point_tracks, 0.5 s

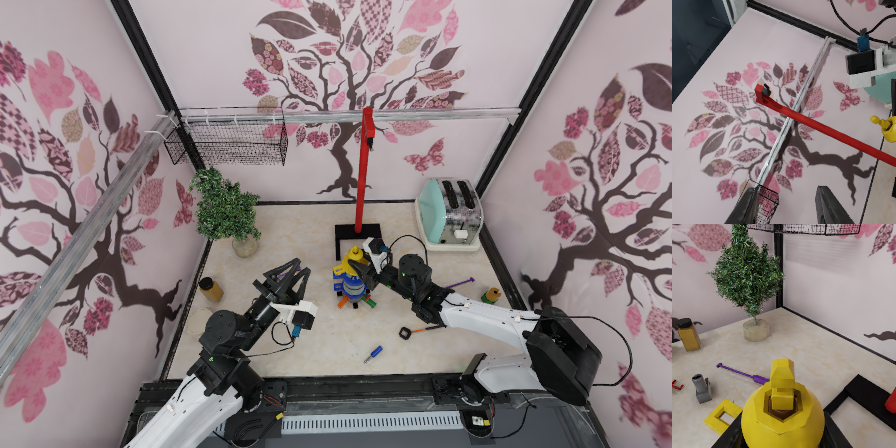R 60 97 781, -75 -38 54, 65 -58 49, 39. L -80 100 605, 62 -74 27, 43 61 67, 35. Camera 894, -1 -65 -76
0: (393.0, 278.0, 0.716)
1: (350.6, 264.6, 0.766)
2: (363.2, 251.3, 0.795)
10: (262.6, 313.4, 0.572)
11: (306.1, 274.9, 0.623)
12: (293.3, 262.6, 0.586)

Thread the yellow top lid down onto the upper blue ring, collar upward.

0: (391.9, 283.3, 0.735)
1: (350.9, 271.3, 0.790)
2: (363.0, 258.3, 0.819)
10: (262.7, 313.4, 0.572)
11: (306.2, 275.0, 0.623)
12: (293.2, 262.5, 0.586)
